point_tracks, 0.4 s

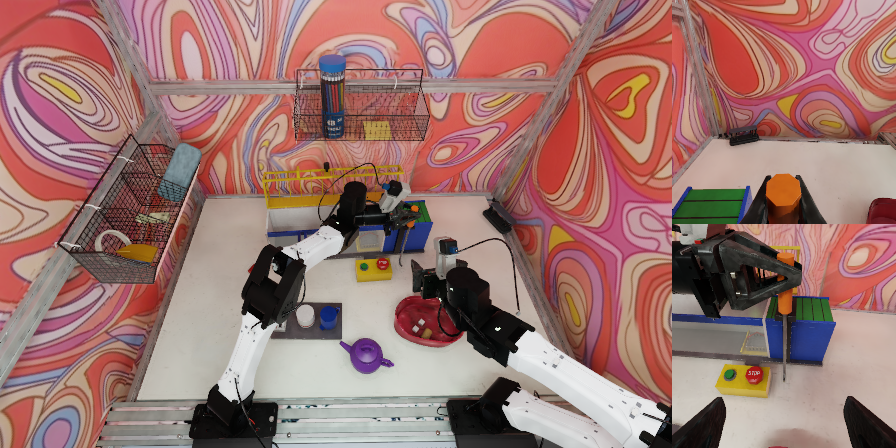R 230 93 772, -16 -50 85, 99 -13 10, 80. L 214 -30 840, 100 -5 5, 7 77 -64, 17. Camera 891, 0 -64 -77
0: (452.3, 295.9, 0.670)
1: (409.8, 264.9, 0.767)
2: (448.5, 259.0, 0.777)
10: (371.5, 215.0, 0.834)
11: (417.6, 218.0, 0.828)
12: (414.3, 207.6, 0.852)

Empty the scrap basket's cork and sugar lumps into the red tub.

0: (452.3, 295.9, 0.670)
1: (409.7, 265.0, 0.767)
2: (448.5, 259.1, 0.777)
10: (371.5, 213.6, 0.835)
11: (416.0, 211.5, 0.840)
12: (413.7, 206.1, 0.853)
